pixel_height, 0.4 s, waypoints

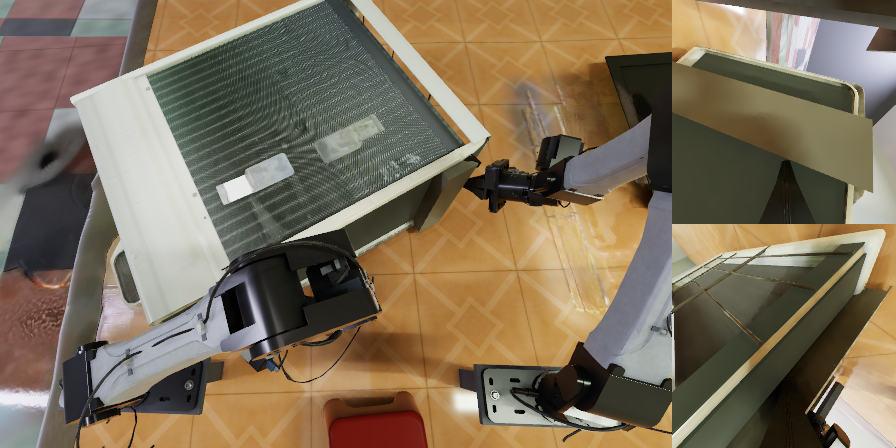R 274 672 355, -75 53 39, 10 68 -72, 0. L -192 630 95, -93 29 24, -33 -93 -16, 0. Camera 887, -1 93 36, 100 1 0

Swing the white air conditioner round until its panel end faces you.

R453185231500499507500 L225308265495496505500
